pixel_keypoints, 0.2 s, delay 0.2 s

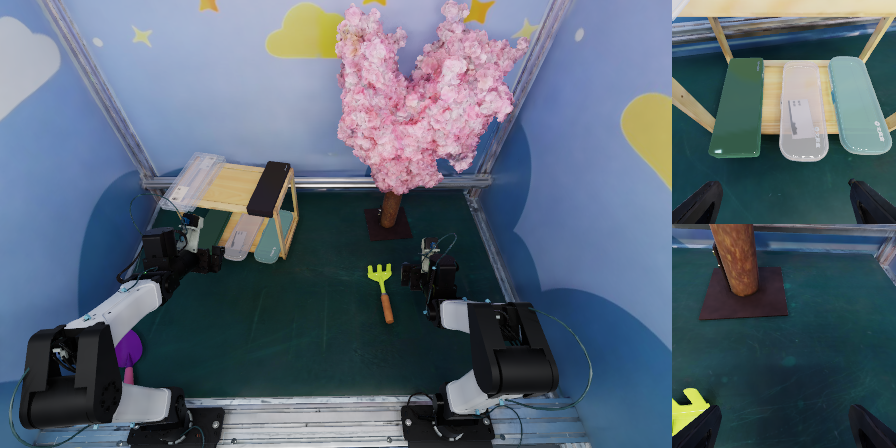R 249 120 951, 3 -31 95, 100 -2 -4, 92. L -354 65 903, 14 -26 96, 99 13 -11, 91. Camera 885, 1 -63 -77

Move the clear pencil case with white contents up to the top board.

R596592500 L360574545403551537364541538
